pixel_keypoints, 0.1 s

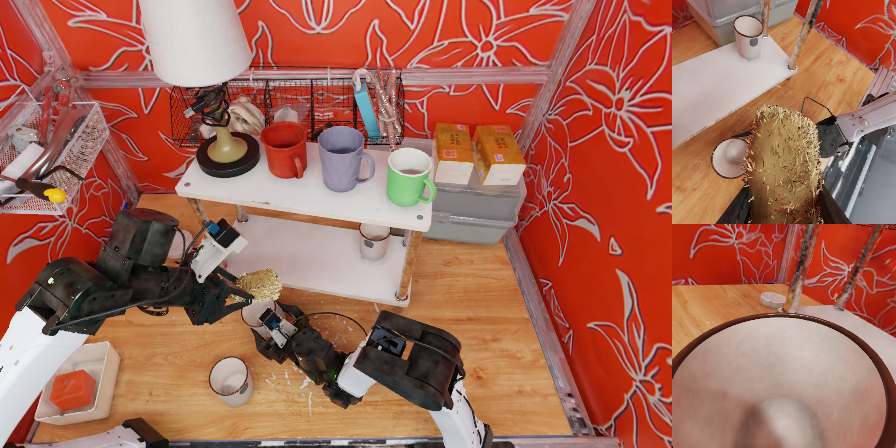R -154 212 866, -70 -42 58, 66 -69 29, 73. L -158 110 635, 67 18 72, 59 46 -66, 41. Camera 882, -1 -64 -76

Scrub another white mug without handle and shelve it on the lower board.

R477687442430649458457606432 L334593500412614505399587495
